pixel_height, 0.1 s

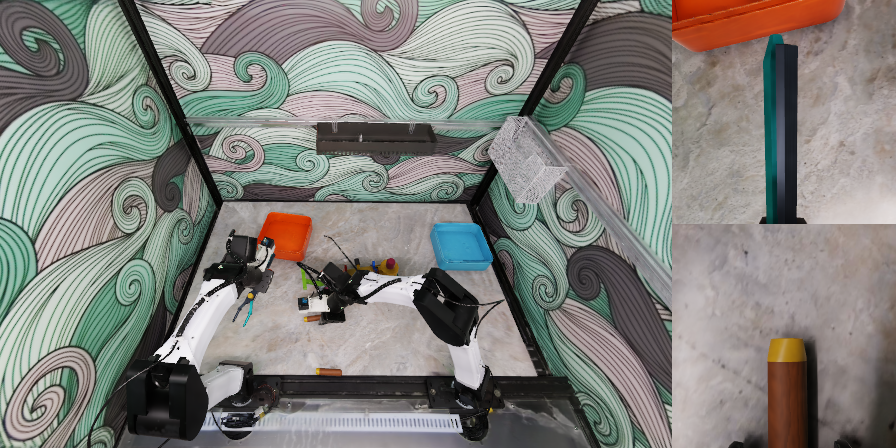R -43 870 346, -49 87 -7, -15 -1 99, 42. L -222 750 424, 6 87 50, 94 13 -33, 12. Camera 887, 0 76 65, 100 -1 0

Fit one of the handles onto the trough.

R321316018500500500495 L262276138500500500488
